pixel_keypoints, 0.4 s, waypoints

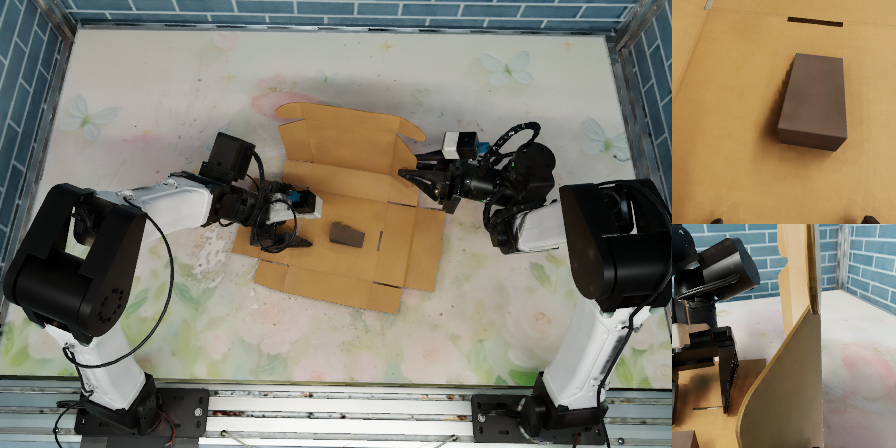R 116 -93 811, -97 -23 10, 25 -89 37, 20. L -53 6 879, 77 26 58, -4 93 -36, 59. Camera 839, 0 -36 -93

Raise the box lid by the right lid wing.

R644441503569436501574401504 L410477502467539504468472506
